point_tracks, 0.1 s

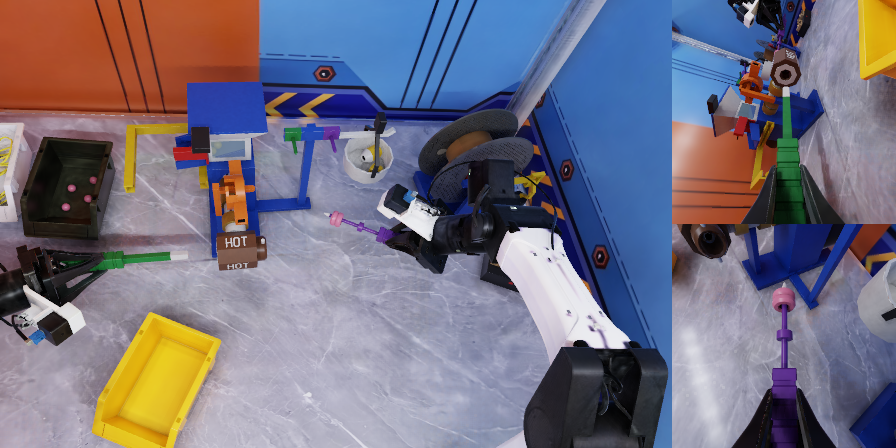R 98 23 827, -69 6 72, 37 -83 42, 20. L -360 61 754, 83 -30 47, -7 78 63, 20. Camera 847, 14 -50 -85
0: (458.7, 234.7, 0.740)
1: (391.5, 248.3, 0.818)
2: (399.1, 228.0, 0.835)
10: (5.3, 294.2, 0.698)
11: (99.2, 274.2, 0.766)
12: (93.2, 255.0, 0.742)

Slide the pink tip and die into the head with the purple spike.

0: (443.8, 228.5, 0.746)
1: (377.4, 254.2, 0.810)
2: (378.7, 240.3, 0.824)
10: (5.3, 294.2, 0.697)
11: (98.4, 271.3, 0.762)
12: (94.3, 258.2, 0.745)
